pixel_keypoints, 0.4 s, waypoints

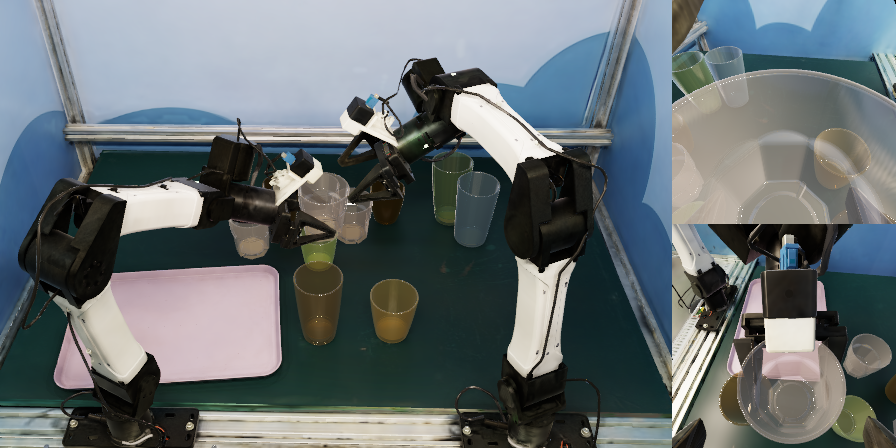R 25 -75 1122, -84 48 25, -15 -64 75, 97. L -21 -10 1176, 92 17 35, 16 65 -74, 74. Camera 963, 0 -76 -65

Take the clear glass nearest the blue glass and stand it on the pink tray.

R597365497540459495526394500 L367497516442531527431482519
